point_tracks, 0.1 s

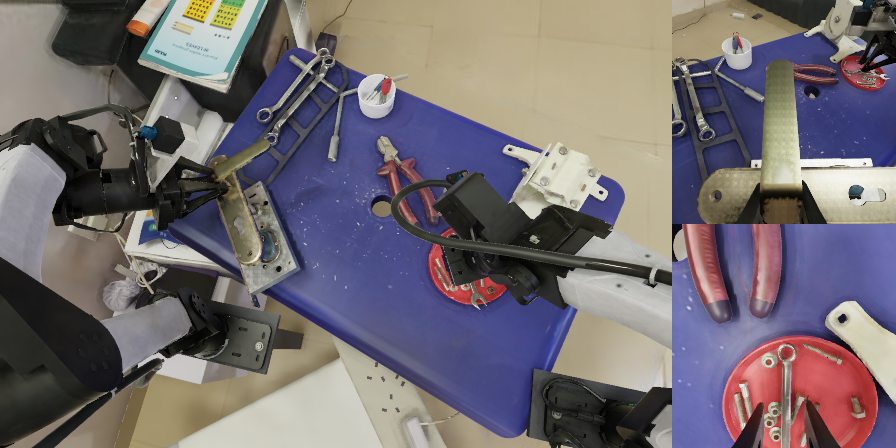R 197 44 621, 2 5 100, 96 -29 0, 26. L -173 -60 581, 84 -13 53, 40 81 -43, 22. Camera 664, -10 -30 -95
0: (492.6, 254.4, 0.501)
1: (449.4, 257.0, 0.621)
2: (477.9, 248.3, 0.621)
10: (123.9, 190.0, 0.517)
11: (220.6, 194.2, 0.572)
12: (212.6, 171.7, 0.590)

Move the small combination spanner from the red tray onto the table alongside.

0: (490.2, 255.4, 0.512)
1: (448.1, 257.9, 0.632)
2: (476.2, 249.3, 0.632)
10: (125.6, 191.0, 0.519)
11: (219.7, 188.8, 0.579)
12: (215.9, 178.2, 0.587)
